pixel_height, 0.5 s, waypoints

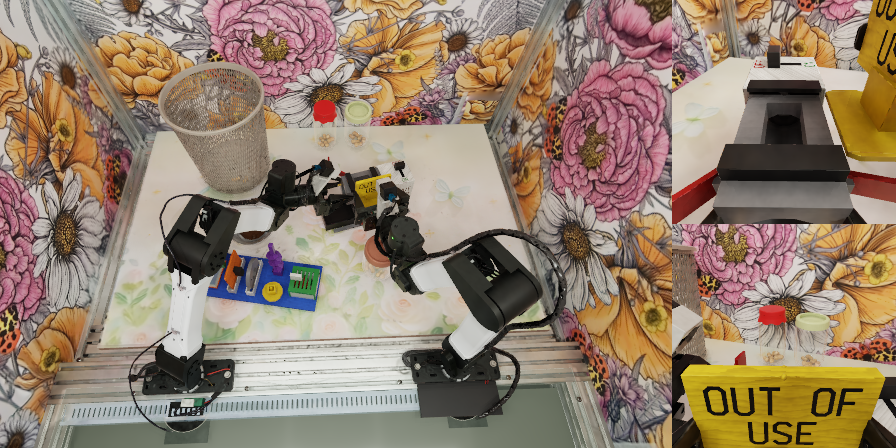R 94 760 543, -29 0 96, 96 0 29, 88. L 26 825 591, 93 21 29, 30 1 -96, 56. Camera 937, 0 86 51, 100 0 0

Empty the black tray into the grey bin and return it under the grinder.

R372189178501499500489 L345190112500500500491
